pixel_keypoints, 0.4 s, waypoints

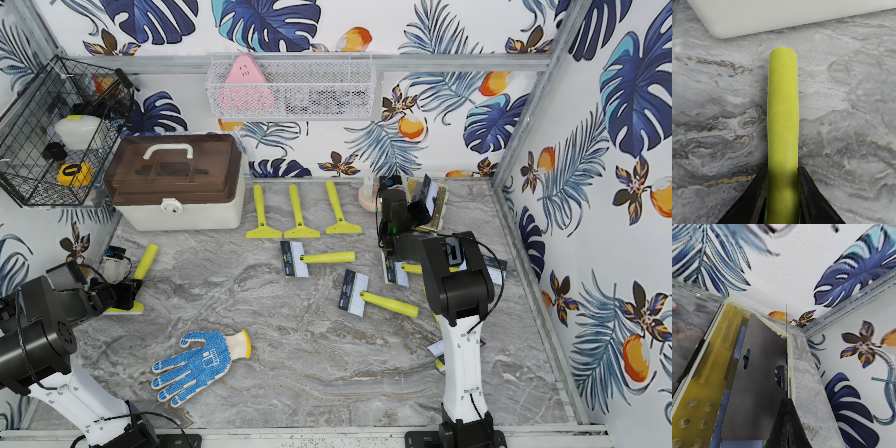R 235 -55 1059, 57 -43 70, 67 -25 -70, 1. L -513 149 989, 13 -16 98, 98 15 -10, 23. Camera 883, 0 -63 -78

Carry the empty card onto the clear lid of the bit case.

R567497494577475511597464481 L268616503318597499286589507
